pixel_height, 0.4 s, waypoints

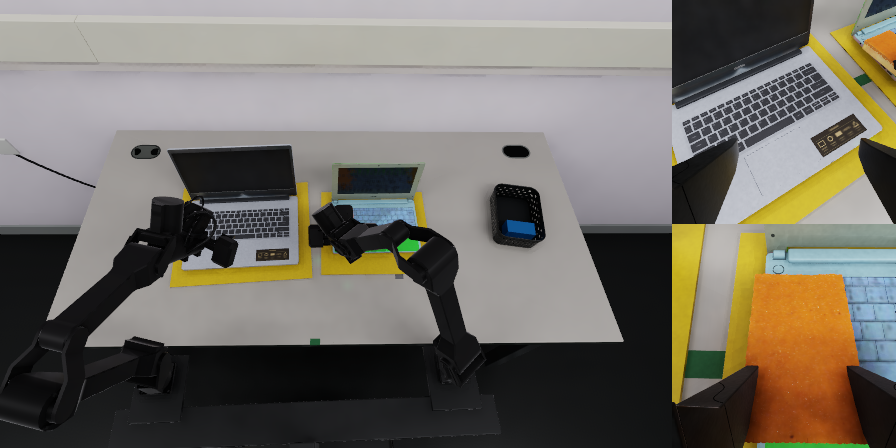R 39 960 533, -1 78 62, 100 -1 2, 56. L -268 805 440, 32 71 63, 90 -1 -44, 79. Camera 1000, 2 86 50, 100 -2 0

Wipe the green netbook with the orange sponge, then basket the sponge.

R338231045500500500484 L217233194500500500501
